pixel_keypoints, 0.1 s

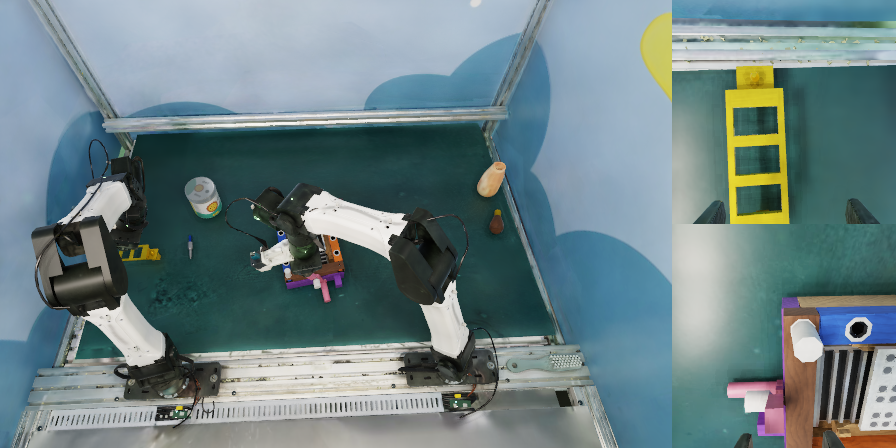R -71 96 930, -2 52 85, -22 -84 51, 34. L -520 30 991, -47 42 77, -3 -88 47, 61. Camera 946, 0 -54 -84

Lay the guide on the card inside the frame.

R469524492474580489469546494 L297495509294510504287552499
